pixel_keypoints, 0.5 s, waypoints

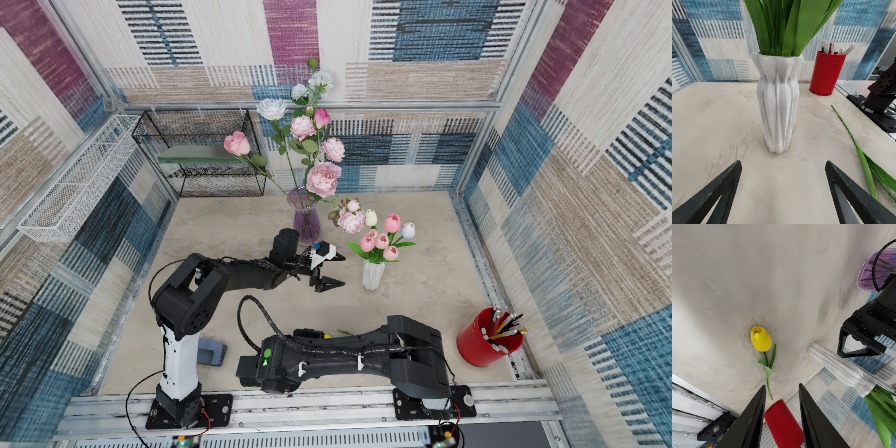R -45 292 723, 25 3 97, 2 -100 3, 32. L 16 139 852, 97 17 15, -4 76 -65, 82. Camera 857, -1 -62 -79

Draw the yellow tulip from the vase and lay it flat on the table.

R468703491485692491486656493 L467559497506593493507544499
